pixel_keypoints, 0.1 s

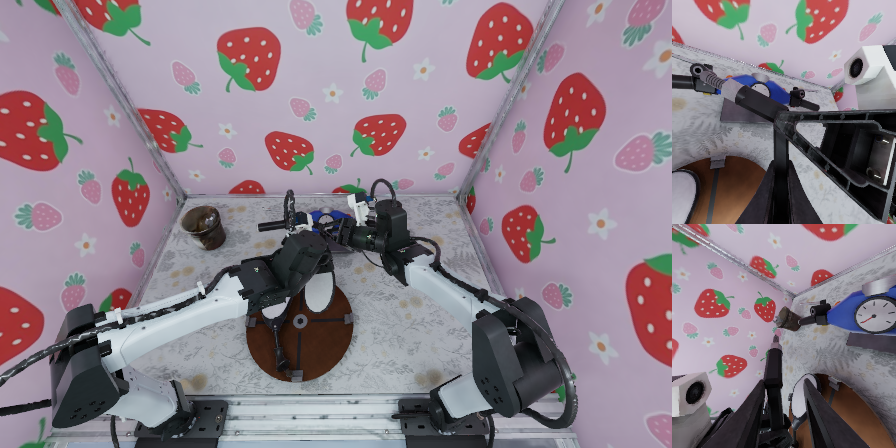R -23 17 700, -87 -16 47, 42 28 86, 40. L -32 60 681, 33 -27 91, 90 -20 -38, 13. Camera 802, 0 -63 -77

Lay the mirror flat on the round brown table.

R534521500485504496497513506 L469568498494540501487541494
